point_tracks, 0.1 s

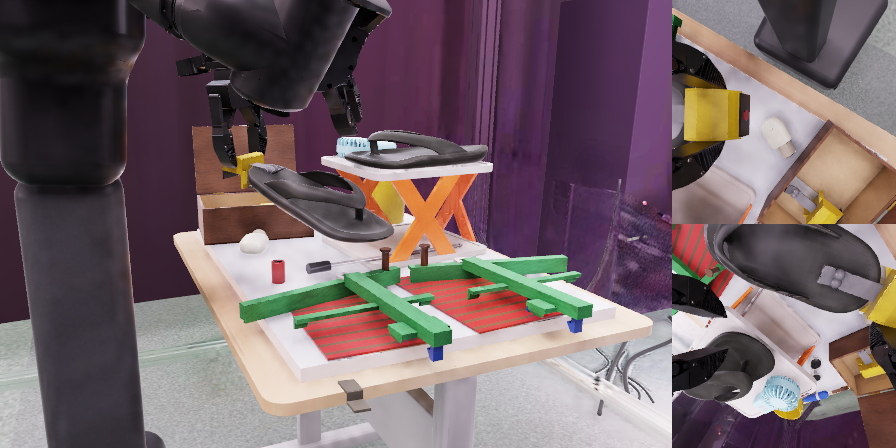R 26 -167 989, 28 69 67, 20 -72 66, 33. L -165 -112 1055, 8 96 28, 60 -27 75, 54. Camera 336, 0 -97 -24
0: (330.9, 61.0, 0.909)
1: (348.8, 133.7, 0.972)
2: (354.5, 114.2, 1.007)
10: (235.1, 92.5, 1.022)
11: (258.1, 157.4, 1.083)
12: (228.1, 165.2, 1.028)

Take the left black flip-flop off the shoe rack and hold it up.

0: (346.9, 56.1, 0.922)
1: (368.6, 125.9, 0.986)
2: (369.0, 106.1, 1.023)
10: (235.1, 92.6, 1.022)
11: (250.2, 159.5, 1.068)
12: (236.7, 163.0, 1.043)
